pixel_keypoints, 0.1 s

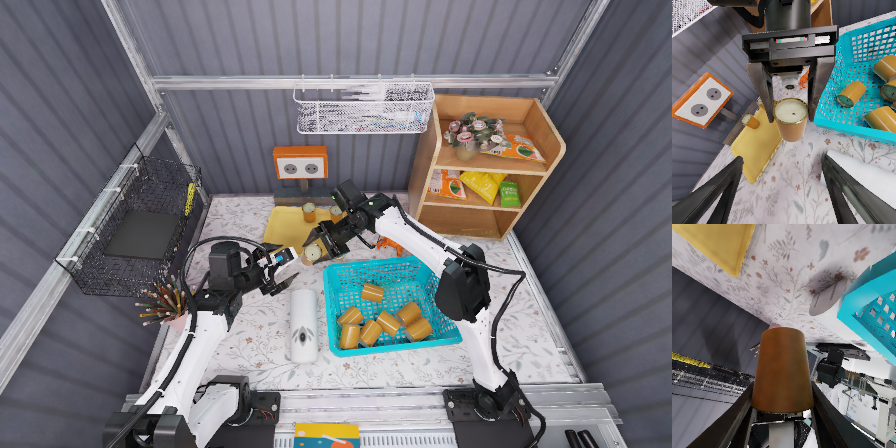R -66 80 819, -75 54 38, 51 84 -20, 52. L -128 97 785, 62 -24 75, 50 86 -13, 78. Camera 873, -1 -63 -77

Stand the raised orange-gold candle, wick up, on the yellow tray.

R509503486470531476476546488 L413581500461582499441529501
